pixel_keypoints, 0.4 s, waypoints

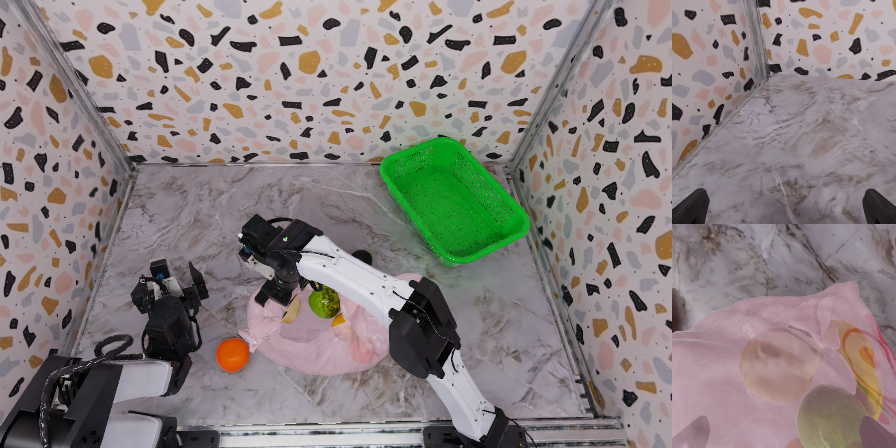R -105 148 877, -13 47 87, 53 -71 46, 94. L -367 109 889, -39 -65 65, 92 -26 29, 94. Camera 924, 1 -56 -83

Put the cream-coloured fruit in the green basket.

R452595591437654580465596578
